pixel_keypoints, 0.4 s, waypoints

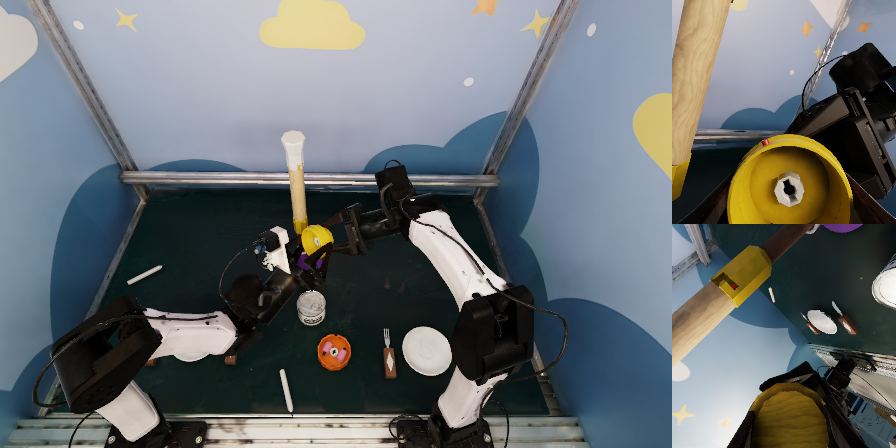R -19 30 775, -89 25 39, 31 95 10, 48. L -42 41 759, 59 -73 34, 70 26 -67, 77. Camera 885, 2 -64 -77

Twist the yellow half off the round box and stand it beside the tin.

R542500500486492499498549502 L445594499495537502467519496
